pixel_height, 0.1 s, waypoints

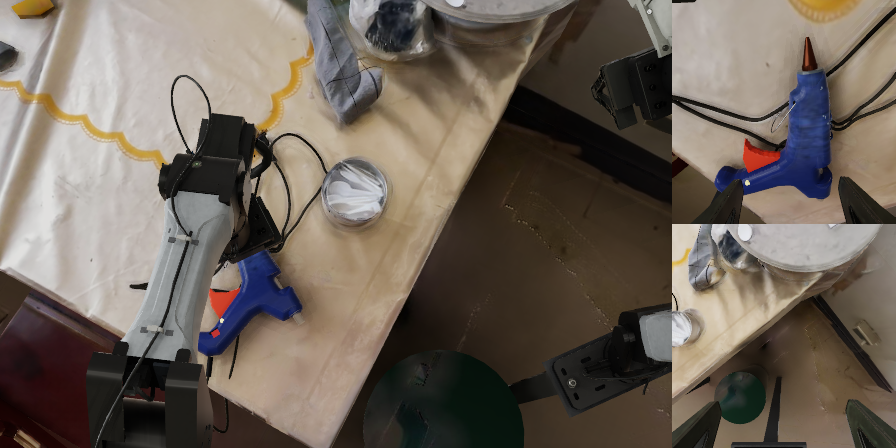R 330 743 394, -18 89 42, 92 0 40, 92. L -135 964 254, -3 100 -3, 89 4 45, 71. Camera 1055, 0 96 29, 100 0 0

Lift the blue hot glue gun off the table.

L243246084503501498499
